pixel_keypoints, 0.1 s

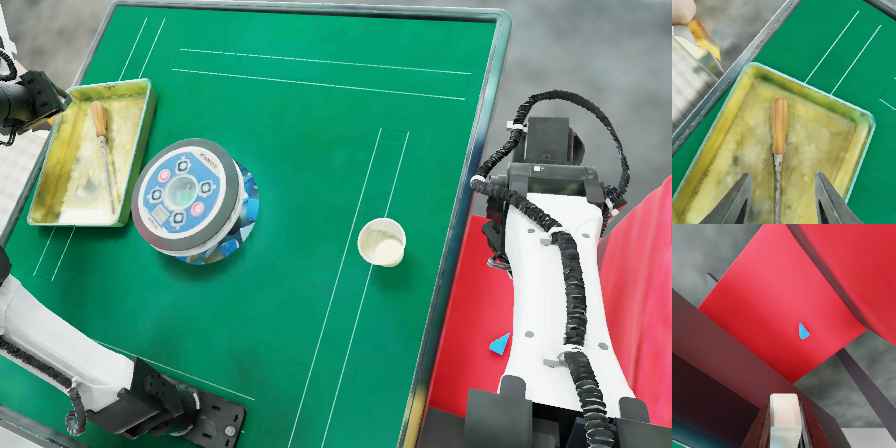R 249 51 611, 31 30 90, 47 78 -42, 20. L -486 -206 805, 5 -24 97, 90 -40 -15, 45. Camera 956, -27 -30 -91

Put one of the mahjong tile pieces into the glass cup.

R663498376651533398669569397 L169321500234310501206333500
